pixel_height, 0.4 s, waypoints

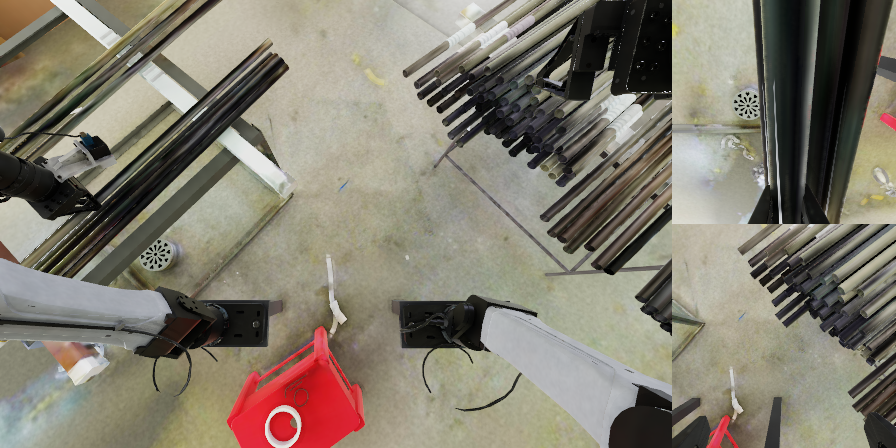R 261 238 210, -1 89 46, 100 1 0, 95. L -488 502 163, 0 100 -1, 76 0 -65, 17. Camera 539, -1 97 23, 100 1 0

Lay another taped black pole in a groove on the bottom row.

R594076302500500500500 L093204033500500500483
